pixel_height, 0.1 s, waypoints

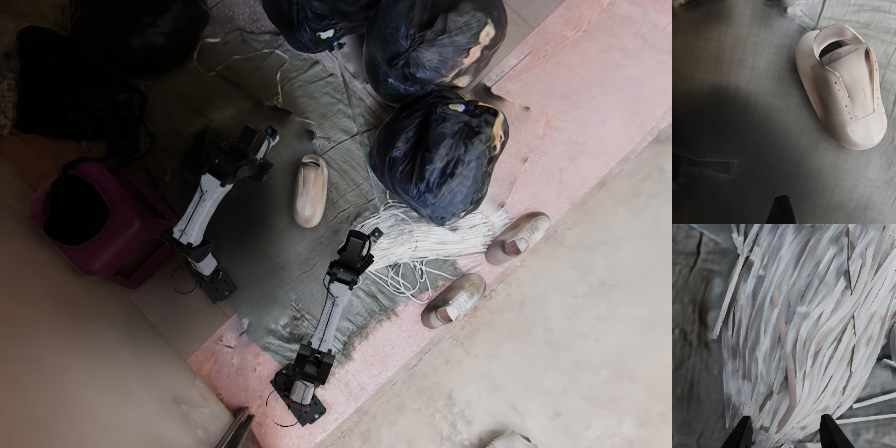R 88 1380 77, 31 90 31, 72 -1 -70, 41. L -212 1205 309, 17 96 23, 81 0 -58, 0. Camera 1489, 0 99 12, 100 0 0

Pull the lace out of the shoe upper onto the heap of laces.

R364253232506510493501 L261166284500500501500
